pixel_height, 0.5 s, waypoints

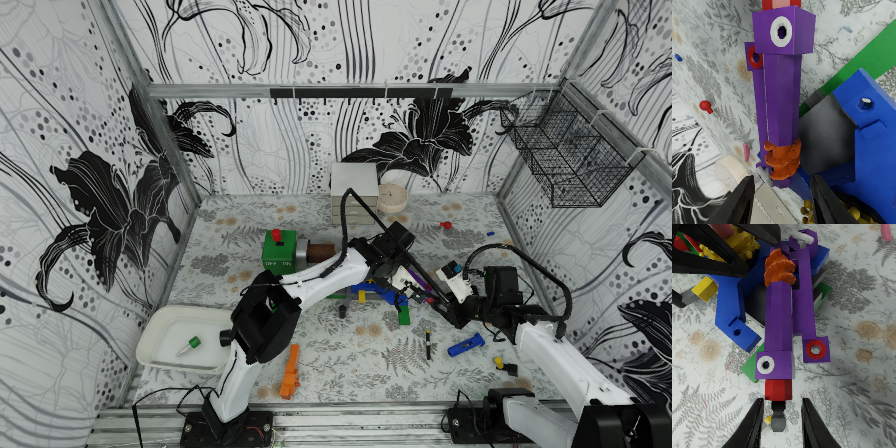R 268 778 386, -53 70 48, 77 18 61, 30. L 165 758 471, 42 83 38, -64 56 -52, 40. Camera 884, 0 77 64, 100 0 0

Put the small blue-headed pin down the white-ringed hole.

R445308115499498500499 L397270126500500500499
